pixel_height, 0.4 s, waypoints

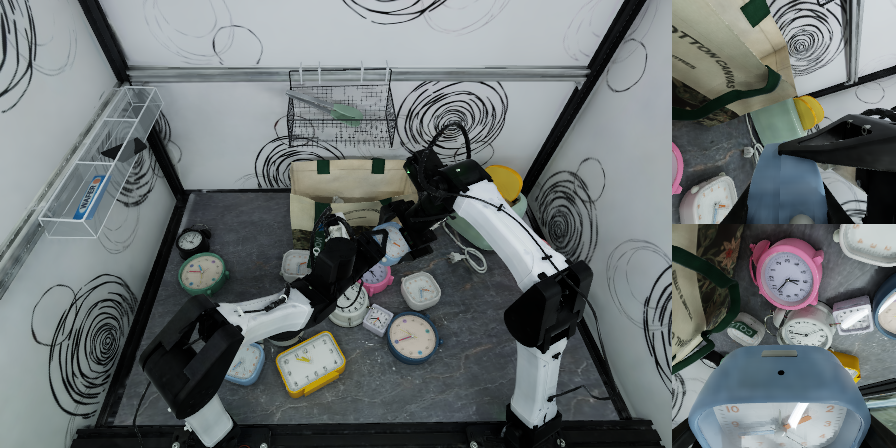R 130 659 495, -44 89 8, 46 30 -83, 90. L 100 655 501, 60 17 78, 41 -91 -11, 38. Camera 886, 0 77 64, 100 0 0

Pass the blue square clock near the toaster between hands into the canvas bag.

R393243226498500499503 L379237236502500498486
